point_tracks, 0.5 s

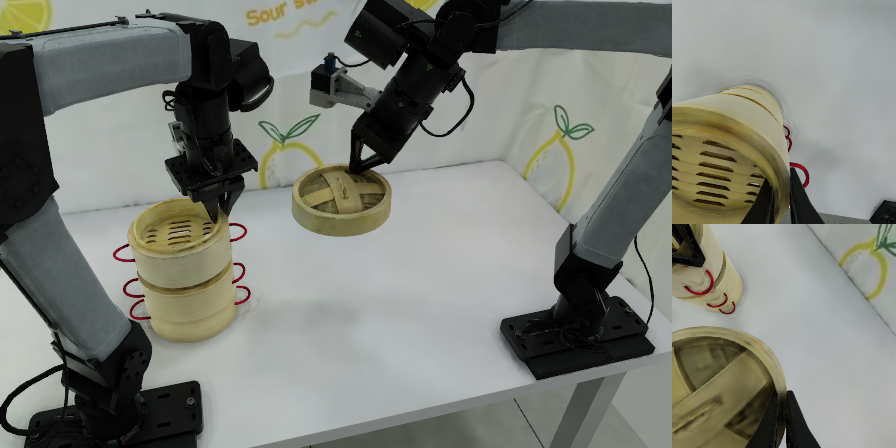R 31 -83 742, -44 56 70, 43 -55 72, 9. L -162 -16 742, -5 71 70, 84 -35 41, 14. Camera 595, 0 -80 -60
0: (404.6, 100.9, 0.658)
1: (354.2, 168.8, 0.731)
2: (362.4, 158.9, 0.752)
10: (208.7, 141.0, 0.658)
11: (229.8, 208.1, 0.749)
12: (207.0, 216.3, 0.735)

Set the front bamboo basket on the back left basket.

0: (405.0, 101.1, 0.658)
1: (355.9, 167.5, 0.734)
2: (361.7, 160.6, 0.749)
10: (210.0, 147.4, 0.664)
11: (226.4, 215.3, 0.752)
12: (212.6, 220.2, 0.743)
